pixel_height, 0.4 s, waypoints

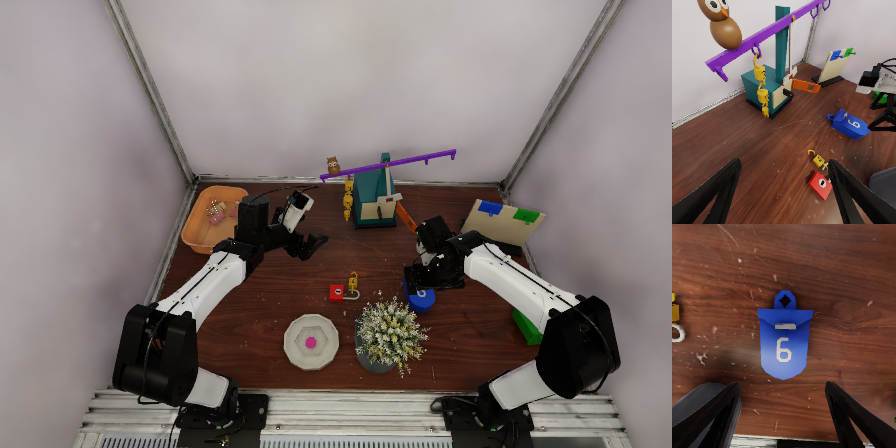R 252 793 425, 0 98 20, 99 -3 13, 85. L -48 686 526, 70 43 57, 65 -6 -76, 90. Camera 894, 2 79 62, 100 -2 0

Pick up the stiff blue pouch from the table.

R427291081494503502501 L311228207500500500500
